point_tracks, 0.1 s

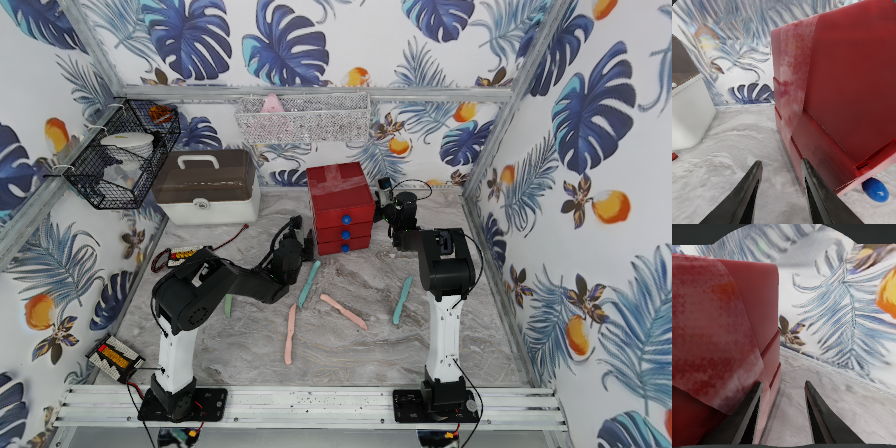R 121 -93 1034, -48 -55 68, 87 -39 30, 45. L -102 25 953, 16 -62 77, 99 11 -11, 44. Camera 872, 0 -63 -78
0: (393.0, 215.4, 0.952)
1: (363.4, 200.2, 1.024)
2: (379.3, 193.2, 1.044)
10: (293.4, 259.2, 0.861)
11: (313.6, 233.2, 0.950)
12: (293.7, 230.8, 0.957)

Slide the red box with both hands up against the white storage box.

0: (397.0, 217.1, 0.960)
1: (368.1, 201.9, 1.035)
2: (384.1, 195.5, 1.054)
10: (290.9, 259.4, 0.858)
11: (312.1, 233.5, 0.946)
12: (292.0, 230.5, 0.953)
